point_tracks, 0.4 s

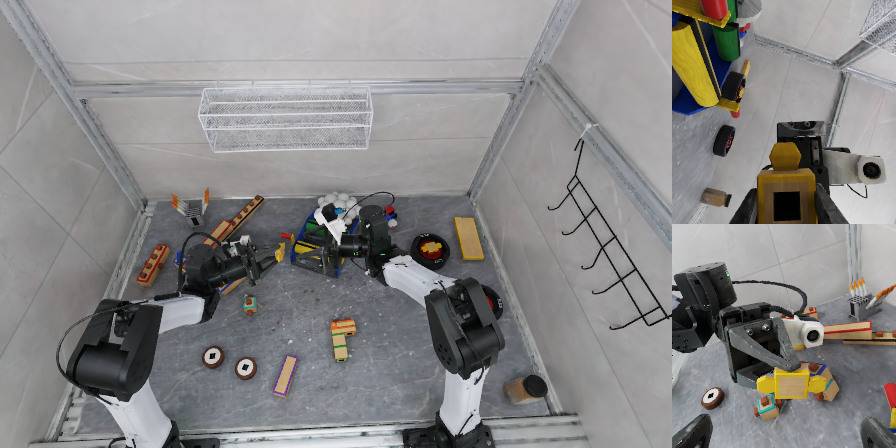R -77 55 850, -99 1 16, 13 -57 82, 87. L -152 73 875, 87 -33 36, -9 -83 -55, 30. Camera 912, 2 -61 -79
0: (353.0, 246.1, 0.831)
1: (300.1, 260.2, 0.806)
2: (308.8, 233.5, 0.893)
10: (230.1, 270.7, 0.832)
11: (274.6, 244.9, 0.861)
12: (278.2, 260.5, 0.889)

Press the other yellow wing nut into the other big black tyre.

0: (350.6, 246.9, 0.842)
1: (298.2, 260.5, 0.817)
2: (307.3, 234.1, 0.905)
10: (229.3, 269.8, 0.829)
11: (274.6, 247.5, 0.865)
12: (276.3, 253.6, 0.877)
